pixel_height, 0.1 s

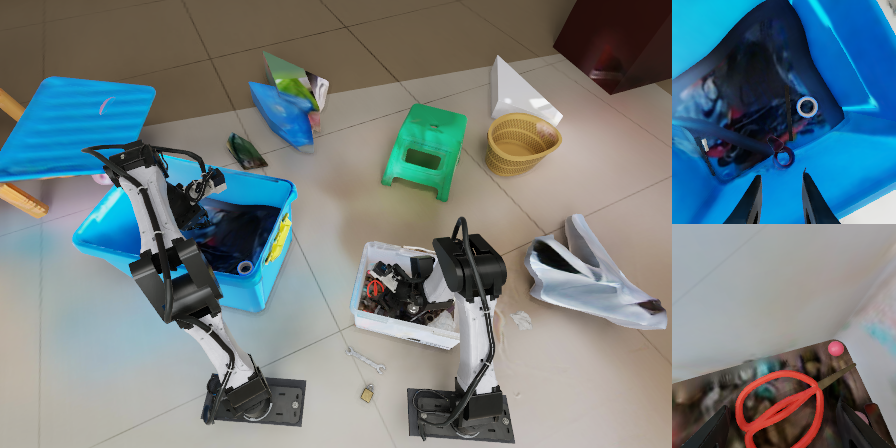R 133 1002 451, -64 67 37, 51 0 86, 71. L -319 687 488, 23 94 24, 67 2 -74, 26. Camera 1030, 0 82 57, 100 0 0

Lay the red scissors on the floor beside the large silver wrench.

R379290026499500500488 L203220343500500500501
